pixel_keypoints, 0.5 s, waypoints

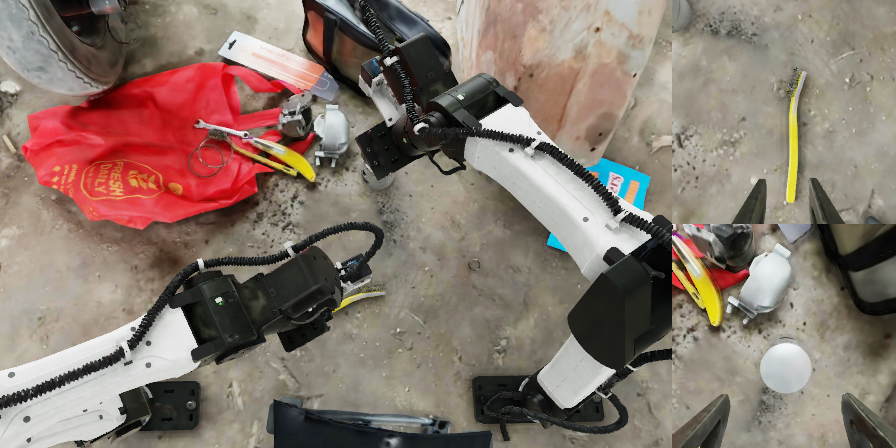R 81 -121 775, -23 -1 97, 84 -50 20, 80. L -26 109 726, 38 6 92, 45 86 -24, 30. Camera 834, 4 -29 -96

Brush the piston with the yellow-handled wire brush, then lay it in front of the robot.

R591367490535411497593362490 L441625498490640498472589499
